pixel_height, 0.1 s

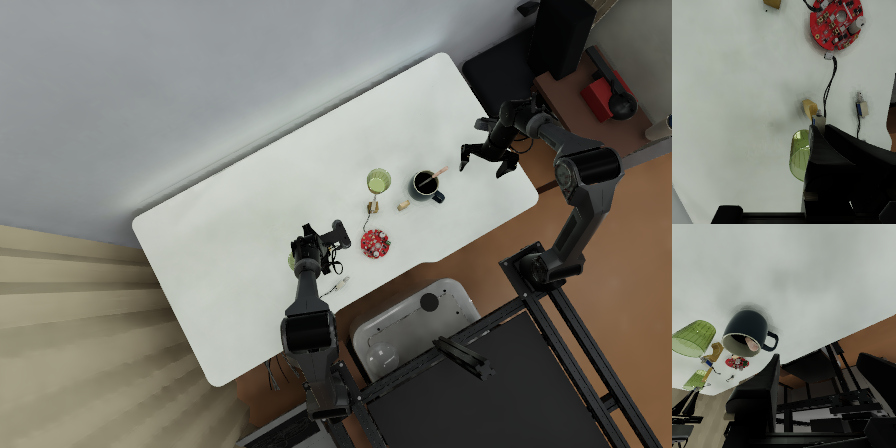R 407 1106 317, -8 93 -37, 98 1 -19, 99. L -42 1152 96, 12 99 7, 41 1 -91, 11. Camera 1258, 0 99 15, 100 0 0

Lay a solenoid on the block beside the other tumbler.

R481170152500500499501 L323250103499503500489
